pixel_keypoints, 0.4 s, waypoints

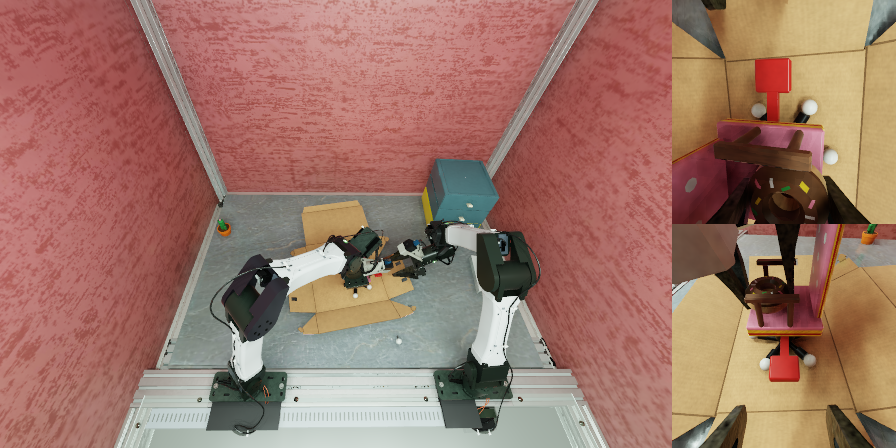R 194 144 906, -91 37 21, -17 -77 62, 52. L 69 167 871, 20 39 90, 15 89 -42, 50. Camera 869, 2 -64 -77

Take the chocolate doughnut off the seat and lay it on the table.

R592546500561578500554550500 L519559420526589431522561429
